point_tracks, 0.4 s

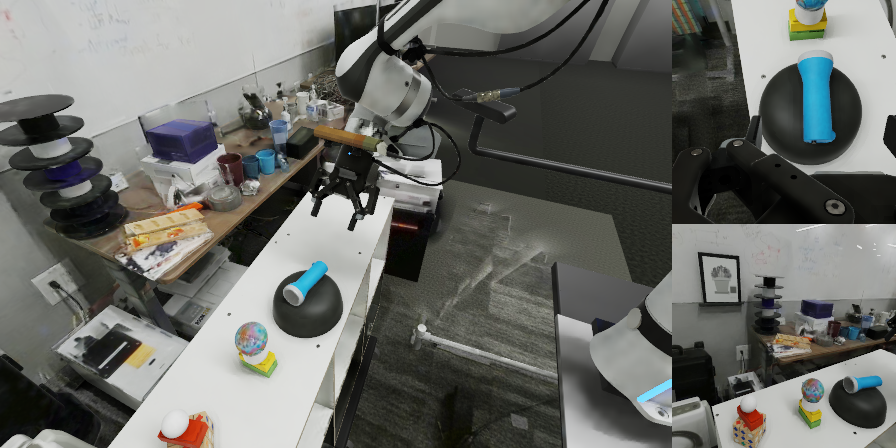R -11 0 676, -36 93 2, -85 -33 41, 88. Camera 633, 0 -77 -63
0: (351.4, 170.5, 0.674)
1: (353.2, 232.6, 0.654)
2: (310.1, 215.6, 0.698)

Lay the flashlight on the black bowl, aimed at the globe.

0: (350.7, 171.2, 0.676)
1: (352.4, 233.2, 0.656)
2: (309.5, 216.2, 0.700)
